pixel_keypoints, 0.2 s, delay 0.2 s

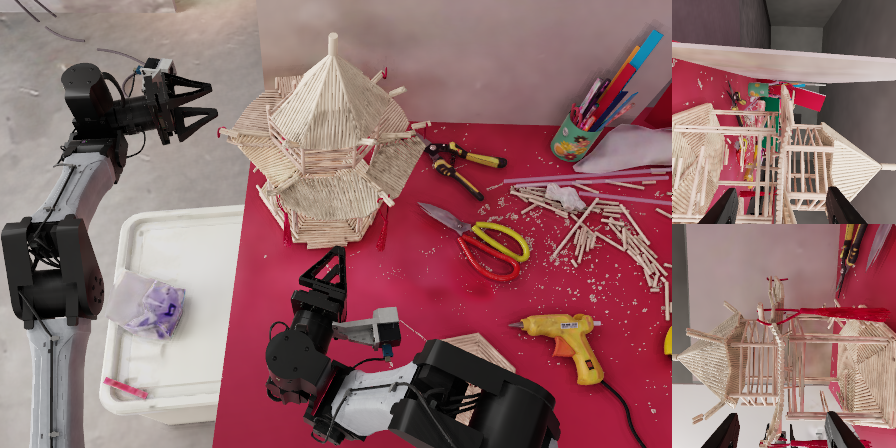R 3 57 809, 33 -82 47, 1 50 87, 56. L -214 -203 951, 96 -22 15, 2 -53 -85, 56. Camera 887, 1 -50 -87

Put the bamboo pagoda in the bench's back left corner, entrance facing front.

done
